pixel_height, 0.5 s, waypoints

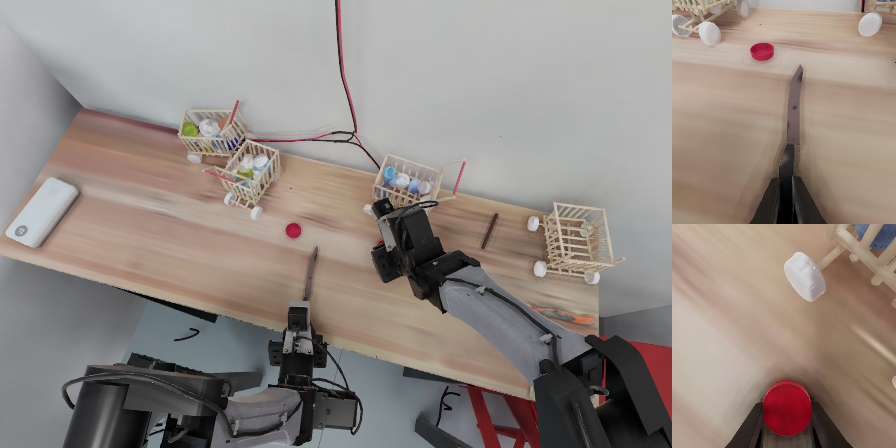R 106 736 230, -21 87 44, 91 0 42, 34. L -65 735 94, 2 49 87, 100 2 -3, 10. Camera 751, 0 93 36, 100 0 0

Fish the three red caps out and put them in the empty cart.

R394243068499498499466 L301317026498500503490
